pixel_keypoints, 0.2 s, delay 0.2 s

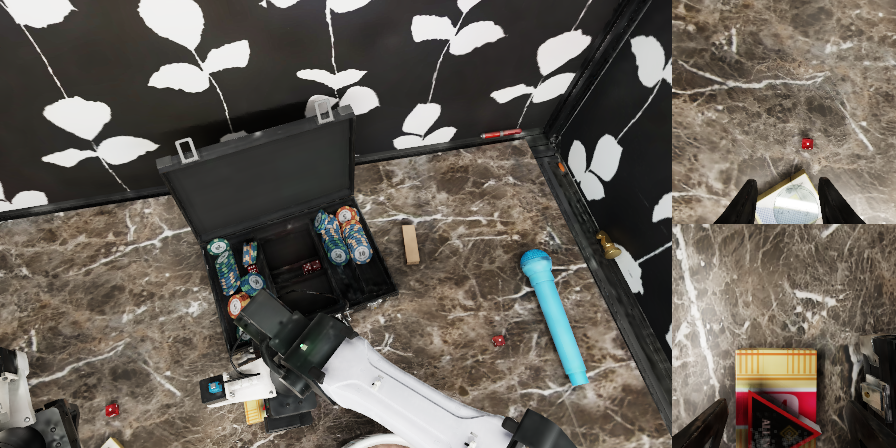R -100 250 695, -39 51 76, -23 -86 46, 86. L -367 256 594, -17 4 99, 94 -31 17, 45. Camera 766, 0 -48 -88

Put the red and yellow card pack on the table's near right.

R463720517445808514432702515 L169855500243780499195807501
